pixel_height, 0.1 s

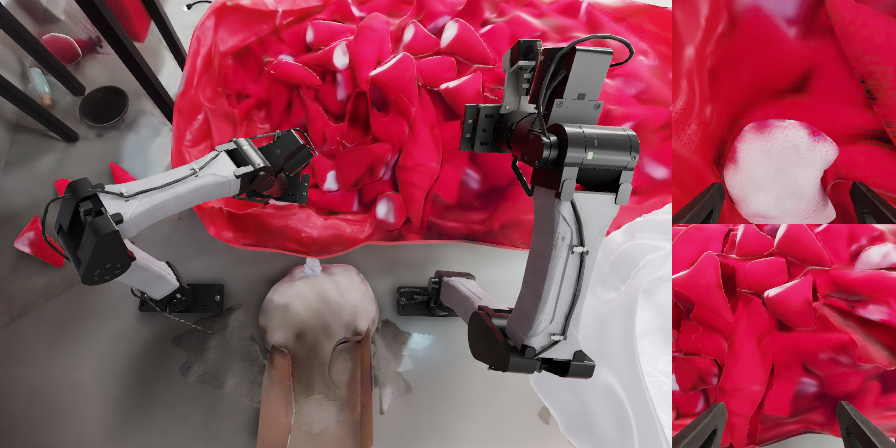R 248 481 347, 2 73 69, 100 0 -2, 80. L -135 738 348, 4 95 31, 99 0 -12, 92. Camera 854, -1 94 33, 100 1 0

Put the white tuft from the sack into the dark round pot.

R490122373500500500501 L283191100500501500501
